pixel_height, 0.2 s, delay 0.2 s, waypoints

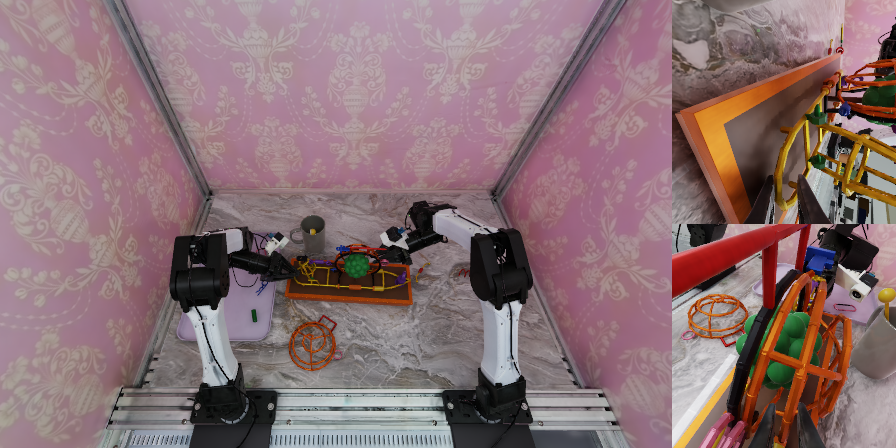R 115 751 477, -90 37 -24, -30 -11 95, 17. L -132 819 464, 88 47 -3, 46 -87 -15, 17. Camera 882, 0 78 63, 100 0 0

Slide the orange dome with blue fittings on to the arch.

R400252130499505487501 L281271068494499525508
